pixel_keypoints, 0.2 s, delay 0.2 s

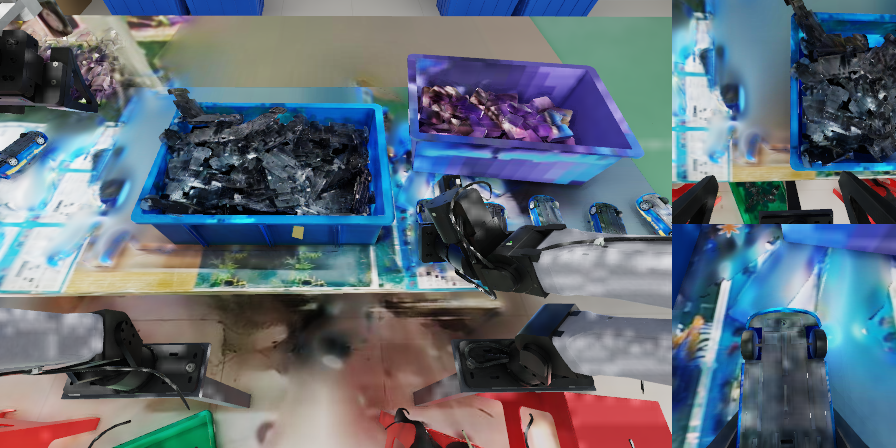R 193 17 623, -4 -18 98, 100 -5 3, 49. L -364 -155 404, -1 10 99, 100 0 1, 92. Camera 556, 1 -54 -84

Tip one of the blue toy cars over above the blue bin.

R638487323597470359612468357
